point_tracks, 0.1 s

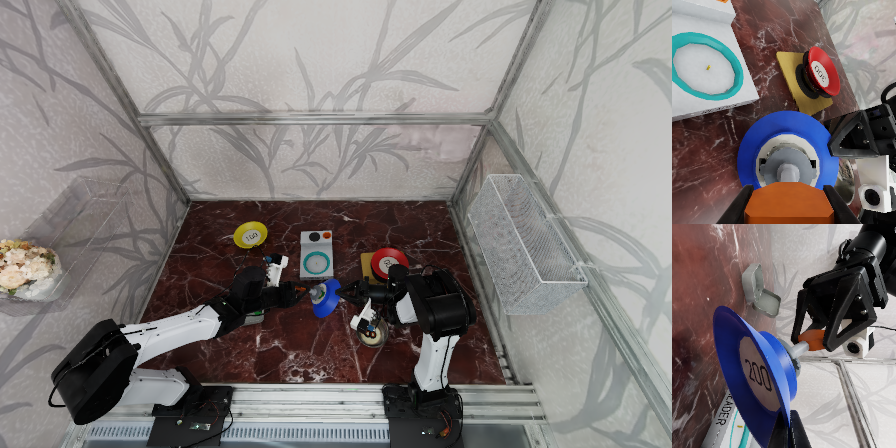R 11 206 864, -99 -2 13, -9 -65 -76, 3. L -102 194 843, 75 -4 66, 65 -16 -74, 44. Camera 905, -1 -63 -78
0: (379.7, 294.3, 0.848)
1: (339.9, 294.0, 0.873)
2: (339.3, 290.4, 0.855)
10: (264.2, 298.4, 0.764)
11: (307.5, 289.7, 0.820)
12: (295.5, 289.5, 0.867)

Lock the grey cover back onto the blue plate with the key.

0: (379.7, 294.3, 0.848)
1: (339.8, 293.8, 0.871)
2: (339.3, 290.7, 0.856)
10: (265.2, 298.3, 0.766)
11: (304.1, 289.3, 0.838)
12: (300.3, 289.3, 0.853)
